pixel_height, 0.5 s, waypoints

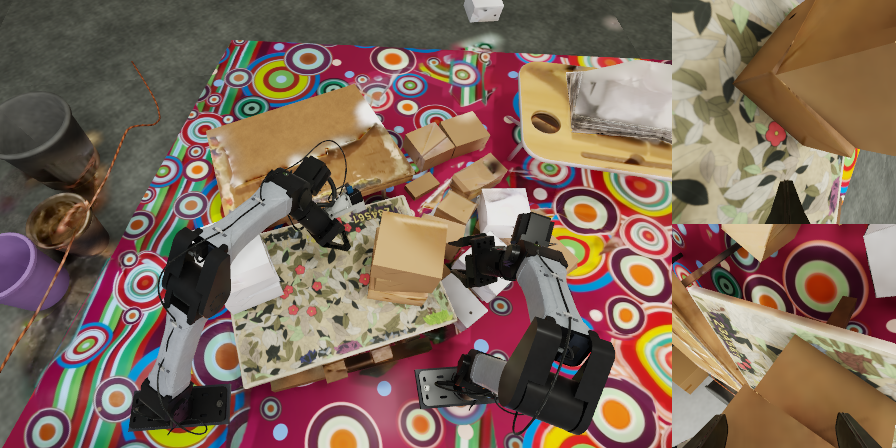R 266 836 333, -49 77 41, 11 52 -85, 64. L 13 834 361, 64 71 -30, 35 -62 -70, 0. Camera 933, -1 89 45, 100 1 0

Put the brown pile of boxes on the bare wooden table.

R443269073492508517499 L359253078484494498500
